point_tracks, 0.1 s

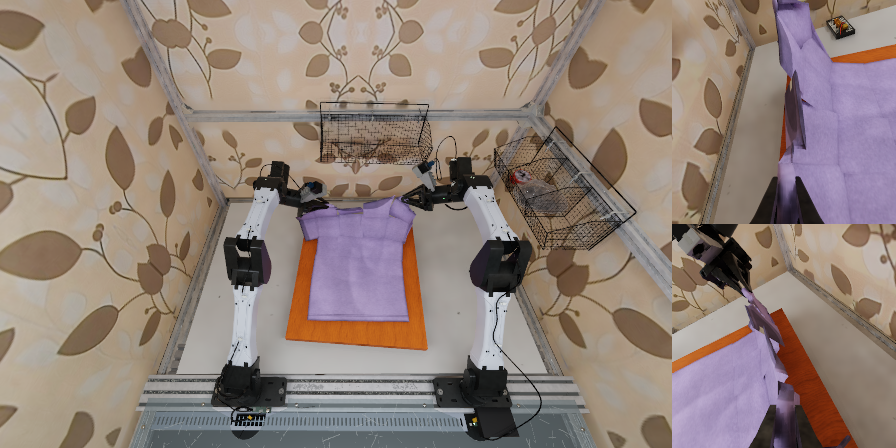R 230 -85 920, -89 7 46, 37 -48 80, 12. L -37 -65 953, 90 17 41, 0 92 -39, 12. Camera 913, -1 -63 -78
0: (443.8, 194.3, 0.865)
1: (404.5, 200.5, 0.908)
2: (406.1, 196.6, 0.933)
10: (291.7, 197.9, 0.904)
11: (325.2, 209.3, 0.947)
12: (325.3, 201.1, 0.959)

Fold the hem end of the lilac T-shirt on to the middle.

0: (445.6, 192.3, 0.866)
1: (406.5, 197.1, 0.913)
2: (407.5, 194.4, 0.928)
10: (290.5, 199.7, 0.925)
11: (323.8, 208.9, 0.967)
12: (323.6, 204.2, 0.977)
